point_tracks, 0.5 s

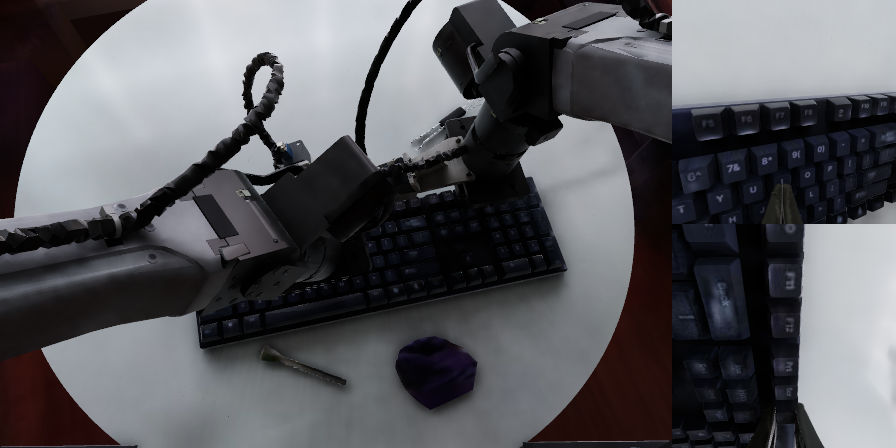R 158 -42 578, 0 34 94, -19 -92 33, 15. L 1 35 540, 26 10 96, 93 -29 -22, 2. Camera 555, 1 -38 -92
0: (497.0, 140.6, 0.465)
1: (469.3, 203.1, 0.572)
2: (461.3, 177.2, 0.584)
10: (301.9, 249.9, 0.425)
11: (345.6, 251.7, 0.538)
12: (327.5, 257.0, 0.543)

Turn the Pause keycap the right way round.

0: (495.1, 147.4, 0.475)
1: (470.6, 214.9, 0.578)
2: (459.4, 180.2, 0.595)
10: (299.6, 255.9, 0.433)
11: (338.6, 260.5, 0.547)
12: (321.5, 265.3, 0.551)
